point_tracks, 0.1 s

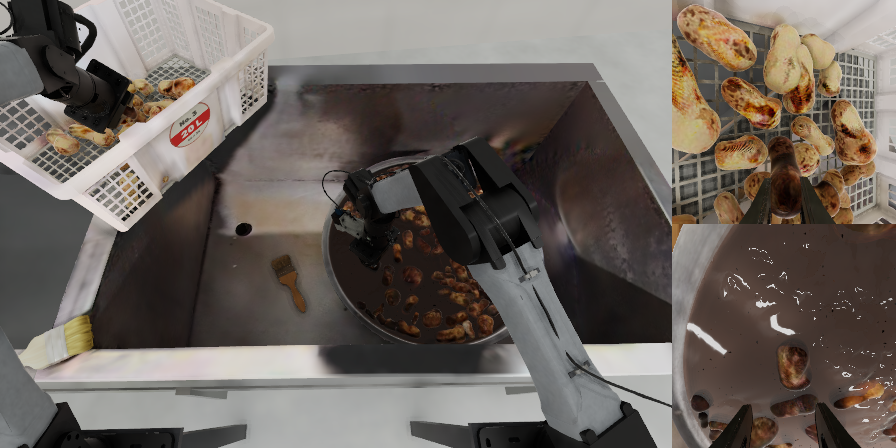R 83 76 837, -1 52 85, 64 -65 40, 43. L -396 -216 661, -9 -11 99, 50 -86 -5, 20. Camera 552, 1 -47 -88
0: (376.7, 230.6, 0.734)
1: (363.1, 265.5, 0.824)
2: (379.2, 247.0, 0.850)
10: (84.3, 91.2, 0.542)
11: (128.7, 98.7, 0.660)
12: (118.4, 117.5, 0.662)

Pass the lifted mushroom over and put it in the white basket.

0: (373.9, 228.4, 0.740)
1: (360.9, 262.0, 0.833)
2: (376.6, 242.8, 0.858)
10: (88.3, 93.9, 0.552)
11: (130.7, 100.9, 0.670)
12: (121.0, 118.8, 0.672)
